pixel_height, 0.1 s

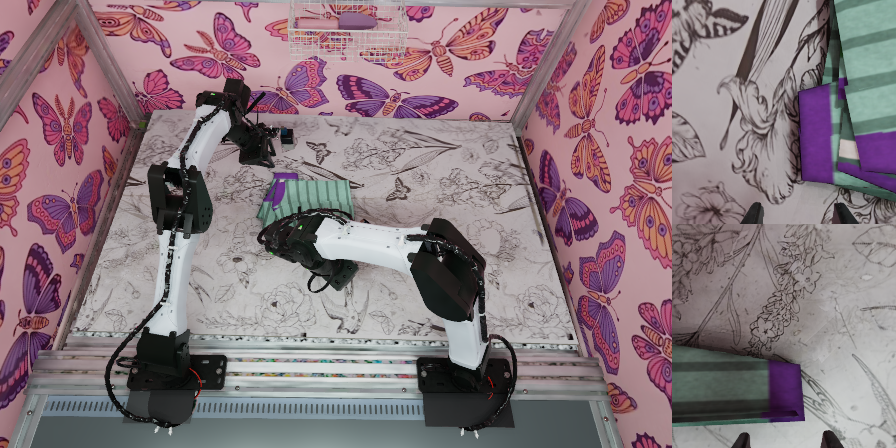R 32 841 391, 32 91 27, 69 -3 -72, 31. L -153 847 712, 46 88 14, -2 17 -99, 32. Camera 926, 2 86 52, 100 -2 0

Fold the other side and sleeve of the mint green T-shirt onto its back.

R343270080500497502501 L275165049496496501501
